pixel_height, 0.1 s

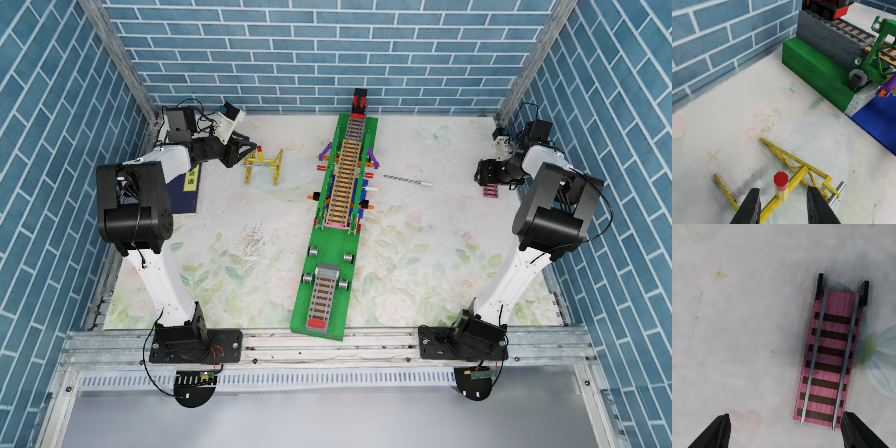R 450 820 622, -6 88 47, 100 4 5, 68. L -216 749 669, 69 45 57, 66 -6 -75, 30. Camera 890, 2 87 49, 100 -2 0

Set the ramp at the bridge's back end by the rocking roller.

R495171071507513496501 L249143141500500500501
